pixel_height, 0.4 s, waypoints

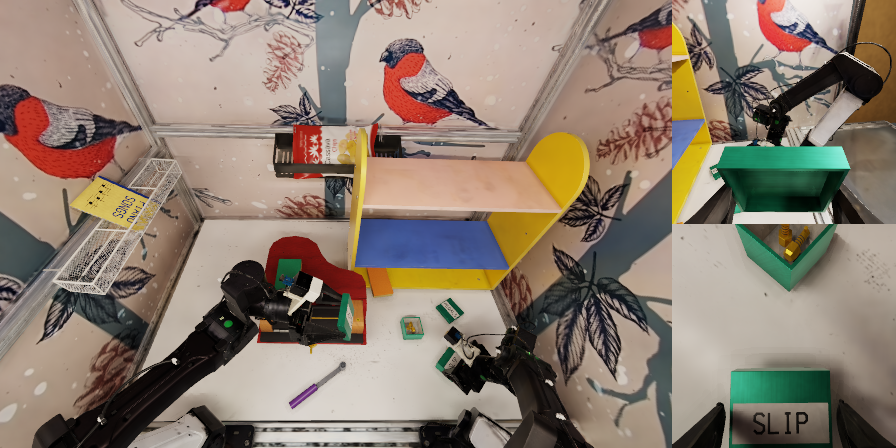R 350 832 226, -35 87 35, 72 1 70, 77. L 21 512 220, 99 1 -17, -17 -1 -99, 63. Camera 875, 2 75 67, 100 -2 0

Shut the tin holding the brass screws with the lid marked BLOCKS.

R460363075499499503501 L342317362500500500460
